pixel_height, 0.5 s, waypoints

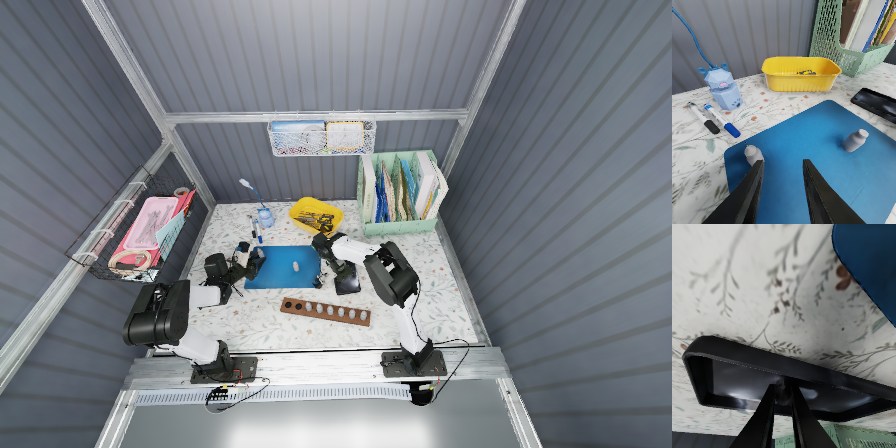R 18 875 448, 18 98 11, -54 1 84, 15. L -314 809 496, 48 36 80, 86 -1 -51, 41. Camera 892, -1 77 63, 100 1 0

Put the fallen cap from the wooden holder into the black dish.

R344275025499500499511 L259257083500500500499
